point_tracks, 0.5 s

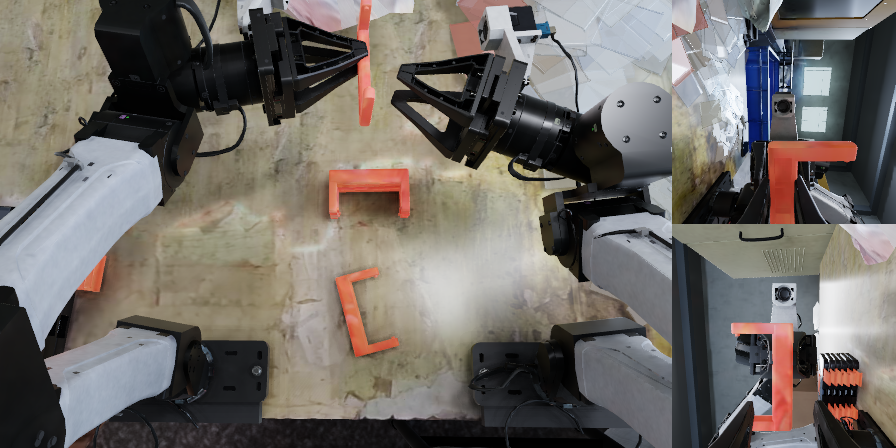R 67 -124 520, -94 -34 7, -3 27 96, 45. L 16 -155 527, 98 -17 8, 3 -28 -96, 18. Camera 708, -6 -25 -97
0: (533.8, 131.8, 0.512)
1: (414.0, 69.9, 0.489)
2: (403.3, 105.7, 0.552)
10: (224.7, 76.5, 0.517)
11: (354.6, 46.1, 0.508)
12: (352.2, 68.8, 0.545)

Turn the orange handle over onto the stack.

0: (519.1, 130.4, 0.511)
1: (398.9, 67.1, 0.489)
2: (389.9, 103.9, 0.552)
10: (224.6, 75.3, 0.516)
11: (354.2, 50.3, 0.515)
12: (352.9, 62.6, 0.535)
